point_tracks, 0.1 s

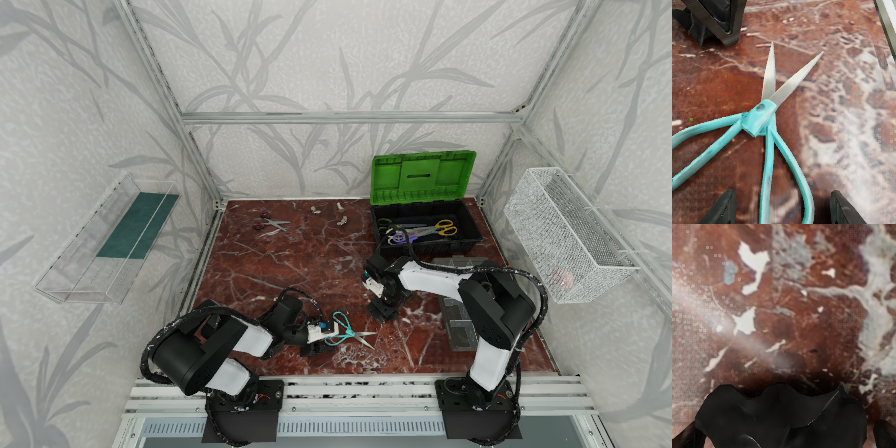R 163 275 889, 1 62 79, 76 -51 39, 91. L -16 348 832, 82 31 48, 7 78 -62, 51. Camera 879, -1 -63 -77
0: (392.1, 293.7, 0.795)
1: (374.3, 320.3, 0.867)
2: (398.2, 298.5, 0.911)
10: (295.2, 334.6, 0.774)
11: (331.4, 351.8, 0.810)
12: (330.2, 327.3, 0.854)

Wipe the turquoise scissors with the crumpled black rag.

0: (391.0, 294.6, 0.804)
1: (374.3, 322.3, 0.873)
2: (398.1, 300.5, 0.918)
10: (296.6, 334.3, 0.781)
11: (332.0, 352.6, 0.815)
12: (331.0, 328.2, 0.861)
